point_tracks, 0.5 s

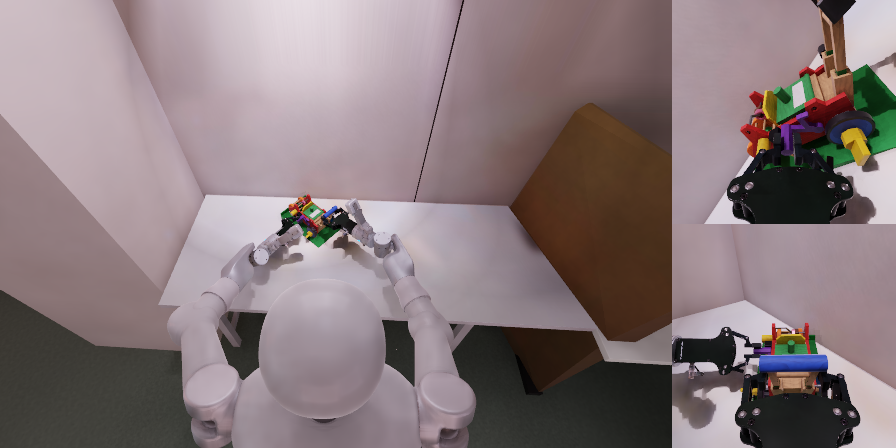R -23 -36 1275, -73 -45 52, 68 -57 46, 57. L -155 -14 1343, 52 -54 66, 53 81 24, 14. Camera 1109, -1 -63 -78
0: (353.3, 228.6, 1.212)
1: (323.2, 220.2, 1.257)
2: (336.8, 209.3, 1.293)
10: (279.6, 237.1, 1.264)
11: (300.6, 223.9, 1.347)
12: (296.0, 217.2, 1.339)

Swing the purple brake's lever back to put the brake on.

0: (353.4, 228.5, 1.212)
1: (323.8, 219.8, 1.258)
2: (336.3, 209.7, 1.291)
10: (282.3, 239.7, 1.258)
11: (301.3, 224.1, 1.341)
12: (298.2, 218.0, 1.326)
